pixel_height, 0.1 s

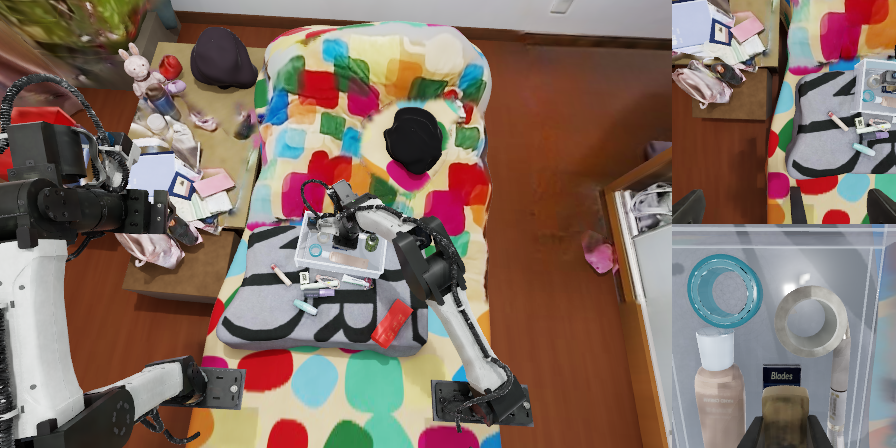R 29 970 383, -21 98 4, 16 -1 99, 23. L -322 539 267, 3 89 45, 100 0 -6, 94. Camera 1016, 1 91 41, 100 -1 0

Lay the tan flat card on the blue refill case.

R341241045499500499490 L143210478
